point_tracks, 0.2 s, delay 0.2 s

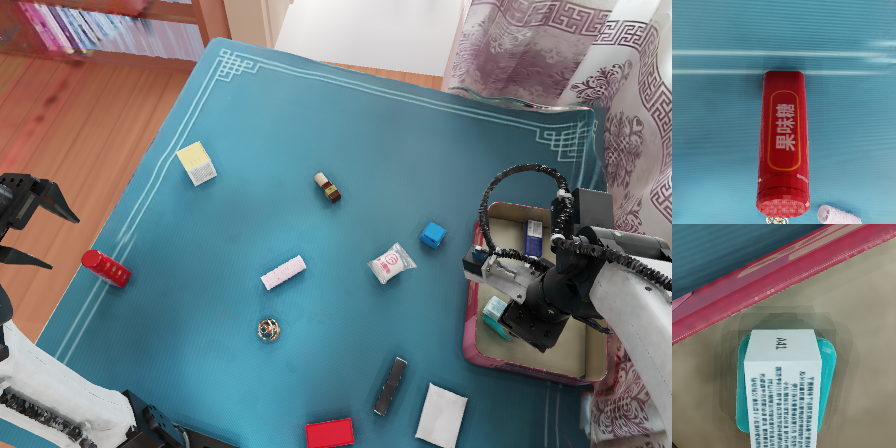R 268 133 650, -1 40 91, 60 -73 33, 56. L -384 23 614, 36 48 80, 28 -87 39, 67. Camera 699, 0 -42 -91
0: (558.6, 294.1, 0.540)
1: (508.3, 337.0, 0.638)
2: (532.3, 295.3, 0.662)
10: (-33.3, 193.9, 0.518)
11: (72.4, 213.0, 0.632)
12: (38.7, 269.5, 0.597)

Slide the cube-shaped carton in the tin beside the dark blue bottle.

0: (554.2, 298.1, 0.550)
1: (505.2, 339.7, 0.648)
2: (529.3, 298.7, 0.672)
10: (-33.4, 194.0, 0.518)
11: (72.5, 212.7, 0.632)
12: (38.5, 269.8, 0.597)
